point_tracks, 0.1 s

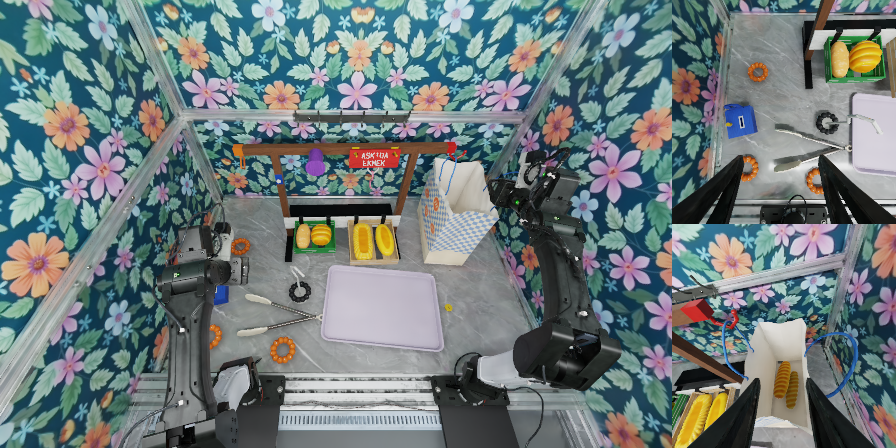R 454 -108 766, -2 -49 87, 98 15 11, 50. L -273 118 730, -1 8 100, 100 0 1, 74. Camera 901, 1 -63 -78
0: (527.3, 203.7, 0.662)
1: (488.6, 183.0, 0.762)
2: (511.8, 187.1, 0.770)
10: (212.7, 273.1, 0.610)
11: (250.3, 268.7, 0.730)
12: (214.6, 268.6, 0.729)

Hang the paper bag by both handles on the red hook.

0: (543.5, 206.8, 0.655)
1: (501.4, 183.9, 0.751)
2: (522.5, 189.7, 0.765)
10: (212.7, 273.1, 0.610)
11: (250.3, 268.8, 0.730)
12: (214.7, 268.7, 0.729)
